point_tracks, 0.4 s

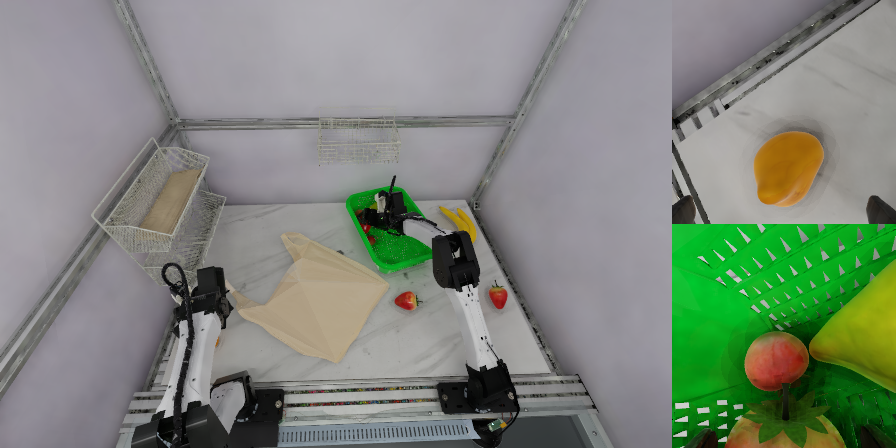R 124 -18 1112, -53 -2 85, 82 23 52, 76. L -373 270 747, -57 42 71, 50 -51 70, 91. Camera 860, 0 -66 -75
0: (386.4, 219.9, 1.010)
1: (357.1, 216.7, 1.087)
2: (375.0, 222.4, 1.137)
10: (210.2, 314.5, 0.661)
11: (216.2, 307.6, 0.785)
12: (181.7, 338.9, 0.708)

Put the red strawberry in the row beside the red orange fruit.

0: (385.0, 220.1, 1.015)
1: (357.0, 217.1, 1.095)
2: (372.8, 222.1, 1.139)
10: (210.2, 314.5, 0.660)
11: (216.2, 307.5, 0.784)
12: (181.4, 339.1, 0.706)
